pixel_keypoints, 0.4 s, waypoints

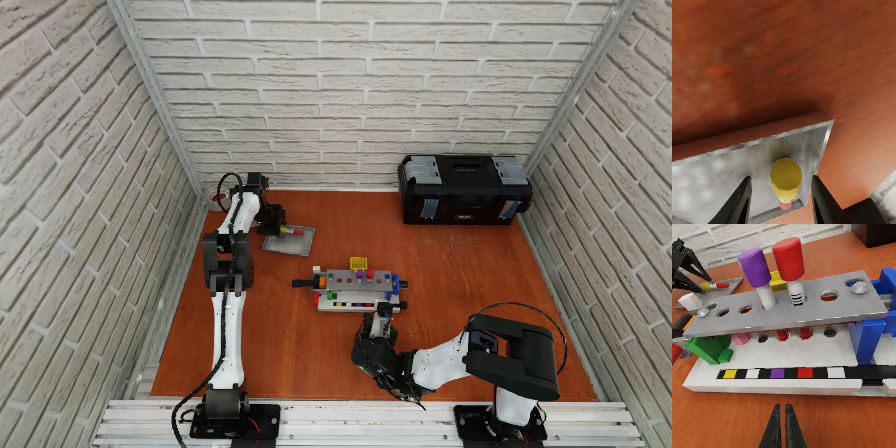R 83 251 880, -18 -48 86, 97 8 25, 3. L -182 18 1099, 32 39 86, 17 -92 35, 41. Camera 895, 1 -62 -78

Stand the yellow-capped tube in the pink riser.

R546694498530639499535639497 L428485498447504491445512505
